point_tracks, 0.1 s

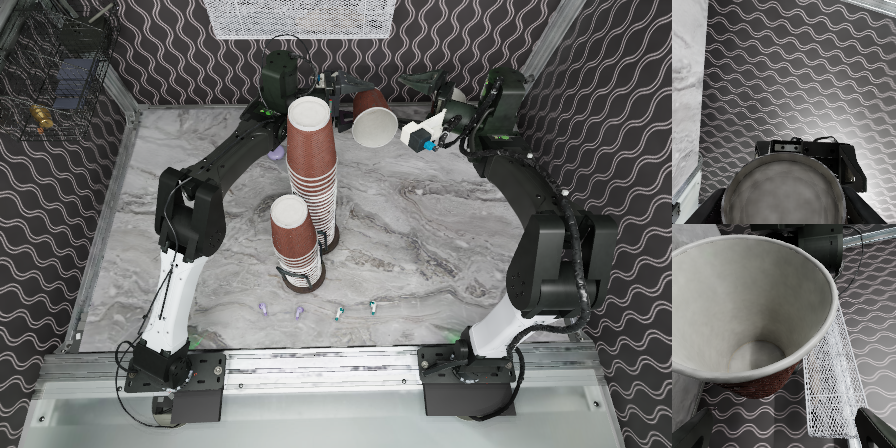R 129 -242 699, -88 -38 30, 0 -62 -79, 89. L 64 -255 743, 100 -4 9, 4 -65 -76, 65. Camera 830, 0 -43 -90
0: (461.1, 119.1, 0.664)
1: (397.6, 124.7, 0.742)
2: (405.7, 75.1, 0.656)
10: (309.1, 102.7, 0.732)
11: (368.8, 82.9, 0.710)
12: (364.3, 120.1, 0.775)

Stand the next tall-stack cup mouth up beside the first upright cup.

0: (442.0, 121.7, 0.654)
1: (380.0, 125.9, 0.733)
2: (386.7, 75.5, 0.647)
10: (304.9, 96.7, 0.710)
11: (366.2, 76.0, 0.685)
12: (362.8, 113.1, 0.749)
